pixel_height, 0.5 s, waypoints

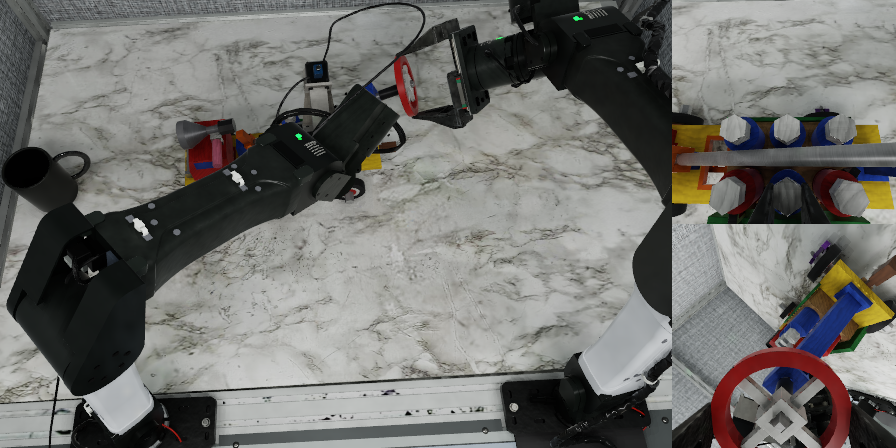R 99 575 442, -81 56 17, 29 64 -71, 83. L -35 645 401, -12 71 70, 99 5 12, 18. Camera 790, -1 93 38, 100 1 0

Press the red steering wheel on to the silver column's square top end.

R392099192496498498460 L332136145501506494482
